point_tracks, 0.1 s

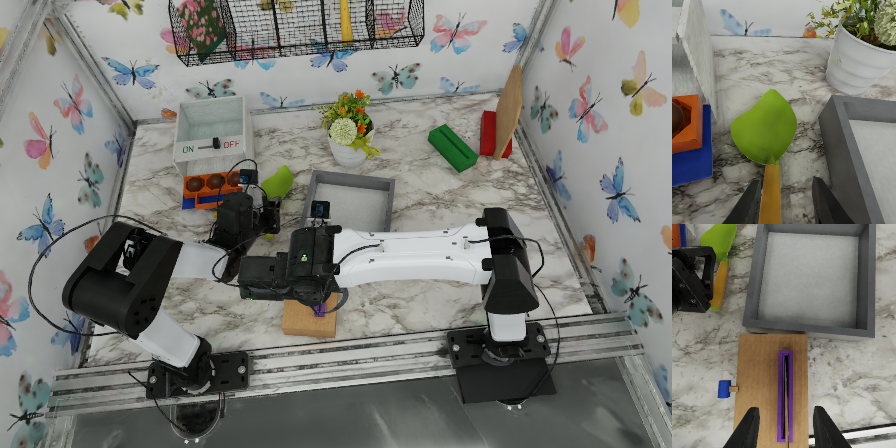R -29 72 734, 3 -7 100, 100 7 -2, 39. L -154 -53 929, 25 -52 82, 97 7 -25, 37. Camera 860, -3 -51 -86
0: (315.6, 275.9, 0.614)
1: (304.8, 261.8, 0.734)
2: (336.3, 263.9, 0.733)
10: (248.5, 228.6, 0.831)
11: (281.6, 202.2, 0.922)
12: (259.4, 200.8, 0.936)

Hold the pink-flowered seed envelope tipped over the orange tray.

0: (321.7, 277.7, 0.583)
1: (310.0, 262.2, 0.703)
2: (343.7, 264.8, 0.701)
10: (241.3, 219.7, 0.810)
11: (274.7, 192.0, 0.900)
12: (251.9, 190.2, 0.912)
